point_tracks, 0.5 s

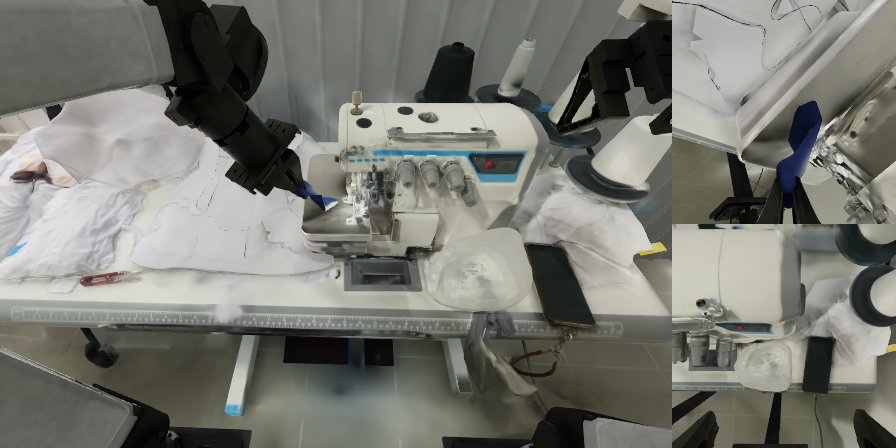R 284 -102 299, 2 23 97, 100 1 -2, 93. L -58 -54 445, 45 44 78, 56 -81 13, 9. Camera 468, -2 -66 -75
0: (791.8, 14.3, 0.183)
1: (559.5, 123.6, 0.300)
2: (673.0, 123.6, 0.298)
10: (241.7, 134.2, 0.352)
11: (302.8, 180.4, 0.447)
12: (291.7, 195.5, 0.443)

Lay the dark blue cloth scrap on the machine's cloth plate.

10: (248.4, 152.8, 0.366)
11: (298.5, 207.5, 0.456)
12: (287.7, 218.4, 0.449)
